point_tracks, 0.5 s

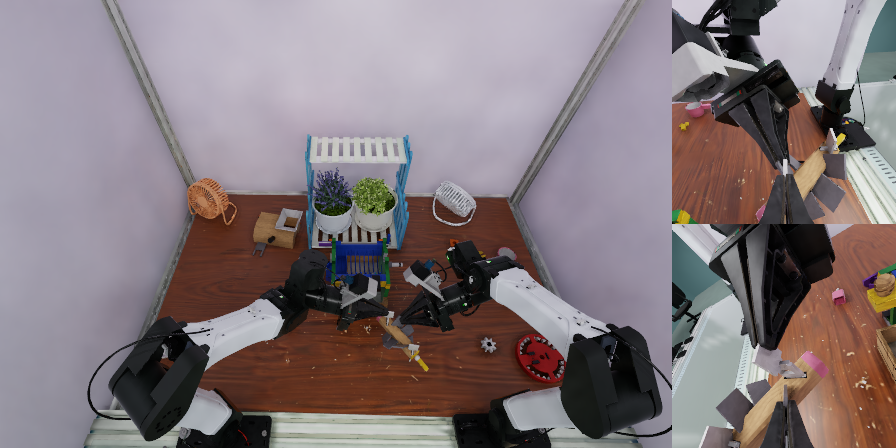R 151 208 735, -90 41 16, 0 -36 93, 3. L 99 186 713, 97 23 4, -17 78 -61, 2. Camera 882, 0 -63 -77
0: (456.9, 297.9, 0.716)
1: (405.7, 321.8, 0.724)
2: (403.8, 315.4, 0.746)
10: (327.6, 298.7, 0.708)
11: (382.0, 316.4, 0.706)
12: (382.9, 306.7, 0.719)

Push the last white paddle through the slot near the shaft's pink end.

0: (457.1, 298.1, 0.715)
1: (405.4, 321.0, 0.723)
2: (403.6, 315.3, 0.742)
10: (326.9, 300.2, 0.712)
11: (381.1, 316.9, 0.711)
12: (381.8, 308.1, 0.723)
